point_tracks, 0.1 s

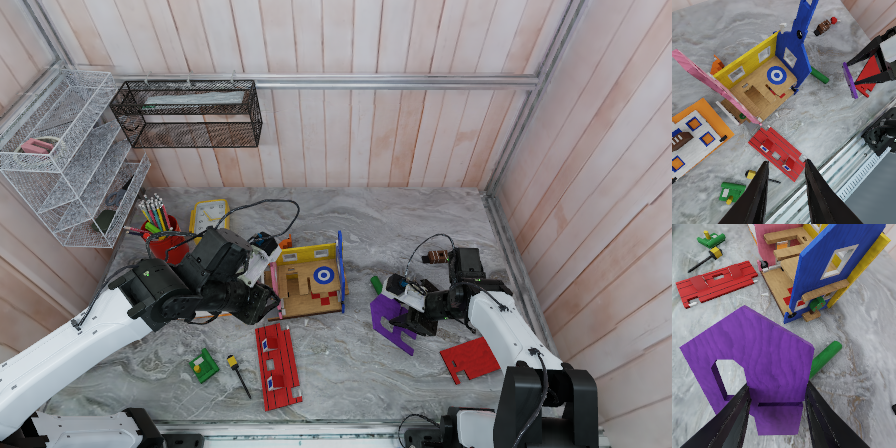R 137 194 825, -67 26 69, 29 -77 57, 50. L -133 142 709, 44 23 87, 81 33 -49, 37. Camera 877, 0 -64 -77
0: (444.7, 305.3, 0.742)
1: (394.4, 325.7, 0.805)
2: (400.5, 297.1, 0.845)
10: (222.5, 293.7, 0.605)
11: (277.4, 304.6, 0.695)
12: (256.0, 291.7, 0.724)

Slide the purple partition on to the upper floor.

0: (429.6, 299.1, 0.747)
1: (375.4, 310.6, 0.804)
2: (381.4, 286.3, 0.834)
10: (229.1, 301.2, 0.585)
11: (283.3, 301.0, 0.684)
12: (257.5, 293.3, 0.707)
